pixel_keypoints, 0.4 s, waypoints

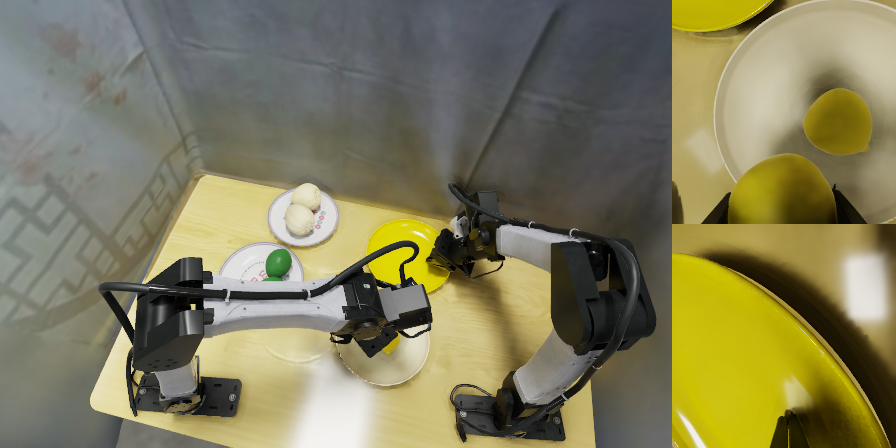R 223 84 947, -45 26 85, 78 57 24, 0. L 59 197 779, 10 29 95, 61 73 -29, 53. Camera 855, 1 -54 -84

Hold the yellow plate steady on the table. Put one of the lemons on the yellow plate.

R630541505590556504597563503 L530621524544651521524611519
